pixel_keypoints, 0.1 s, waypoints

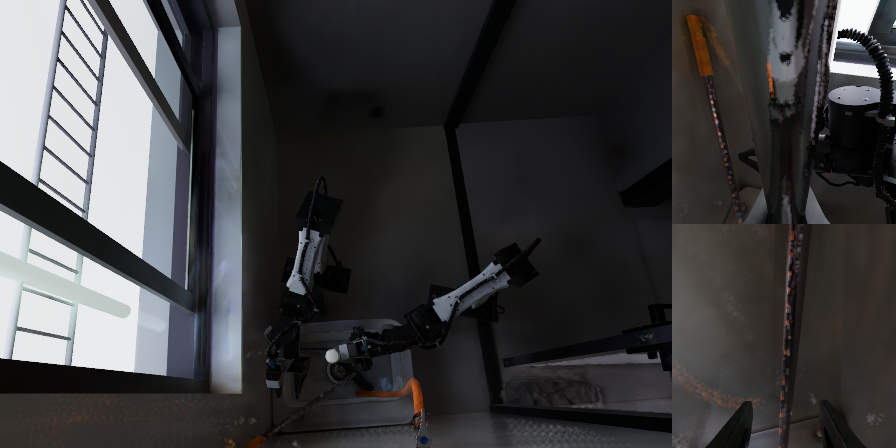R -123 435 1223, 0 100 -7, -97 1 26, 47. L -11 315 1139, -96 27 11, -23 -94 25, 16. Camera 2117, 0 -34 -94

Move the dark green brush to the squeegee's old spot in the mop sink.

R453688502467760499440757503 L544678500495690499496703502
